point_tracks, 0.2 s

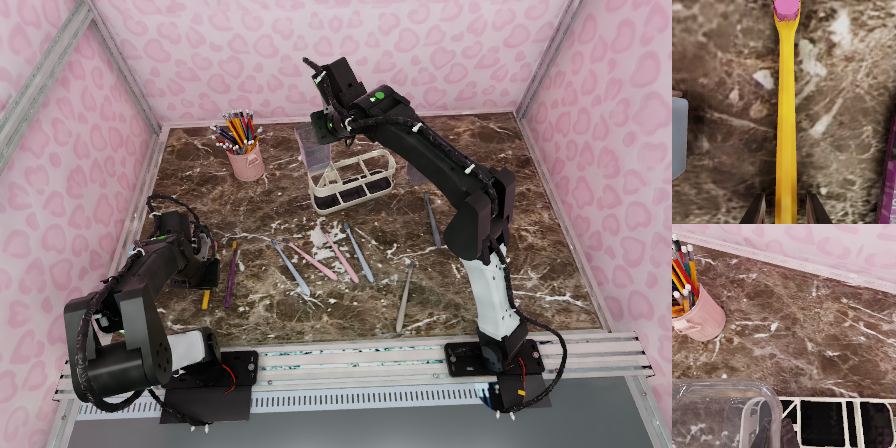R -20 -218 840, -29 -16 94, 92 -31 23, 5. L -309 138 904, 2 36 93, 100 -4 0, 23. Camera 847, -2 -53 -85
0: (343.8, 121.6, 0.727)
1: (321.9, 128.0, 0.837)
2: (332.3, 125.2, 0.843)
10: (188.6, 269.3, 0.792)
11: (216.6, 281.1, 0.904)
12: (198.7, 281.8, 0.904)

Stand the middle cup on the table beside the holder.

0: (326.5, 126.2, 0.716)
1: (308.0, 130.4, 0.827)
2: (316.6, 128.3, 0.831)
10: (188.6, 269.2, 0.792)
11: (216.7, 281.1, 0.904)
12: (198.6, 281.8, 0.904)
